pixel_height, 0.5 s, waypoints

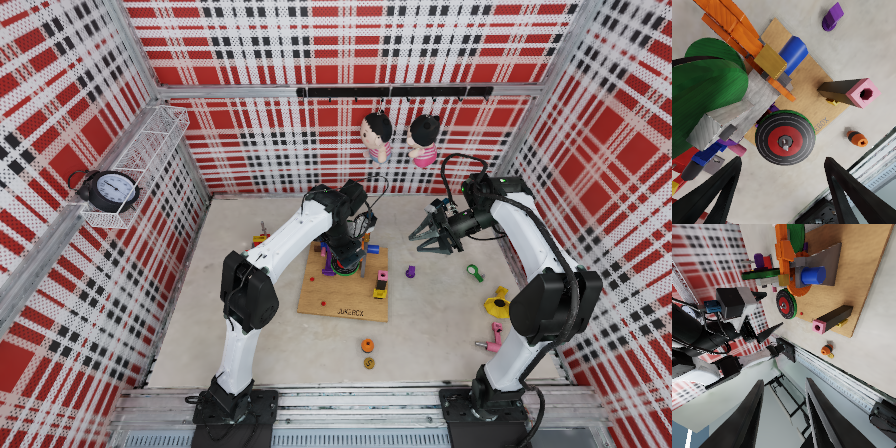R 204 599 438, -82 58 -5, 58 80 -17, 45. L 20 691 469, 16 98 11, 58 0 -82, 89. Camera 880, 0 77 64, 100 0 0

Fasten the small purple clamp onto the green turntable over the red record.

R420251213539463484501 L344254187500500500499
